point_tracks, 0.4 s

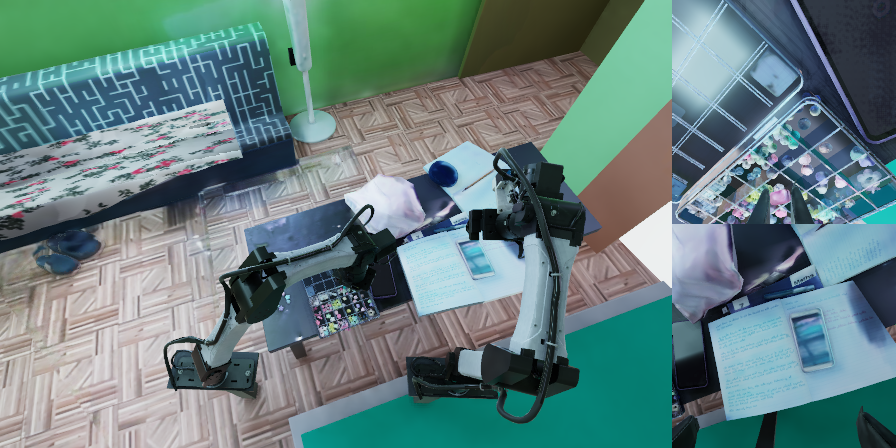R 348 8 793, 1 6 100, 100 1 -1, 92. L 45 174 992, -2 52 85, 90 38 -21, 11. Camera 993, -1 -52 -85
0: (517.3, 224.0, 0.674)
1: (465.6, 227.3, 0.794)
2: (515.5, 227.5, 0.793)
10: (354.7, 268.0, 0.889)
11: (356.9, 287.9, 0.988)
12: (347.0, 283.4, 0.995)

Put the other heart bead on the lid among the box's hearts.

0: (517.3, 224.0, 0.673)
1: (465.6, 227.2, 0.794)
2: (515.5, 227.4, 0.793)
10: (368.5, 278.3, 0.866)
11: (369.0, 296.9, 0.966)
12: (362.3, 294.0, 0.970)
